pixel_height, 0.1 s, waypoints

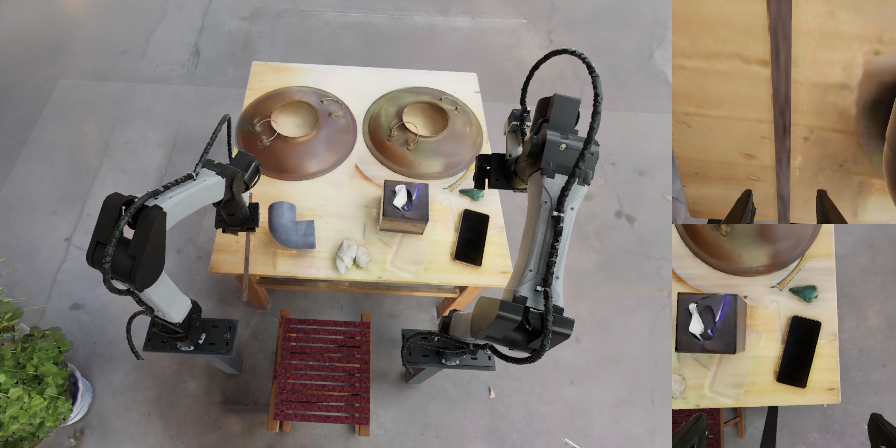R 331 653 450, 5 89 45, 100 -1 -7, 93. L -225 907 460, 1 100 1, 100 -1 5, 38. Camera 1437, 1 88 47, 100 -1 0

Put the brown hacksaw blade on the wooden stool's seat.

L244232529498500501501
